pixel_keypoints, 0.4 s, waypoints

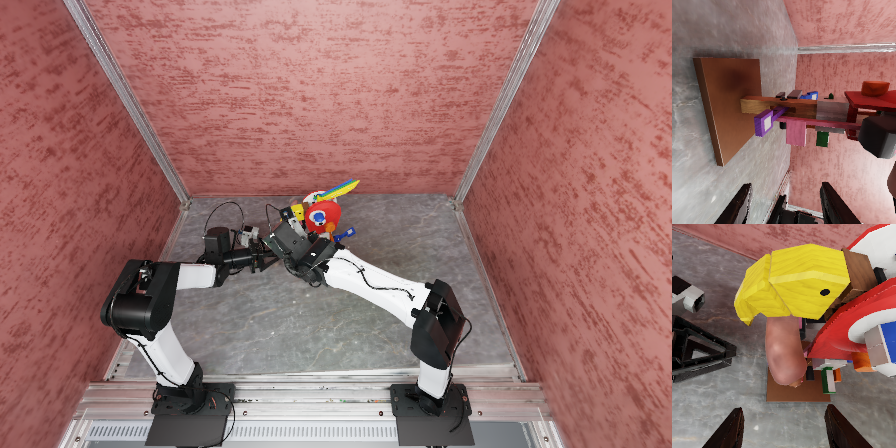R -95 54 790, -14 -18 97, 92 -38 6, 51. L -183 88 912, 89 -12 44, 25 -66 -70, 45. Camera 889, 0 -64 -77

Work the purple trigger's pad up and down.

R469548447453536454480519455 L404551499444531496442551503
